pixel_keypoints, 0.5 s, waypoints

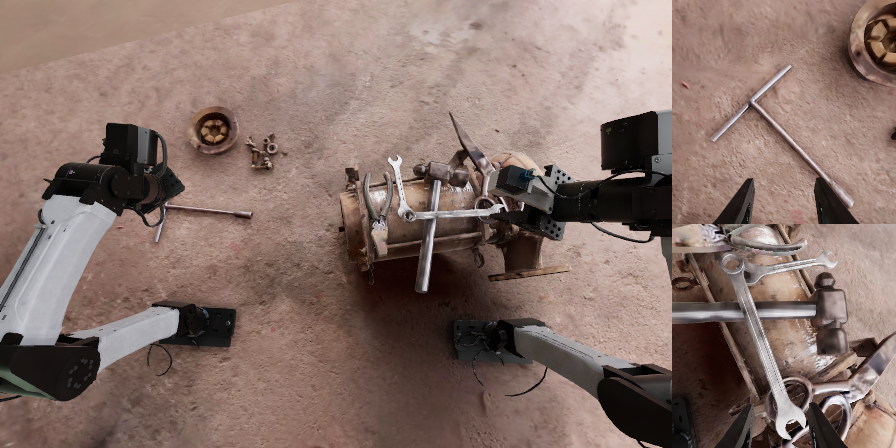R 294 -34 497, -44 -2 90, 30 -95 13, 41. L -396 -79 641, -30 -9 95, 78 -60 19, 44. Camera 774, -2 -25 -97

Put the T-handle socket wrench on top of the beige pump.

R796466465707465505738426470 L354454699355452650346481648
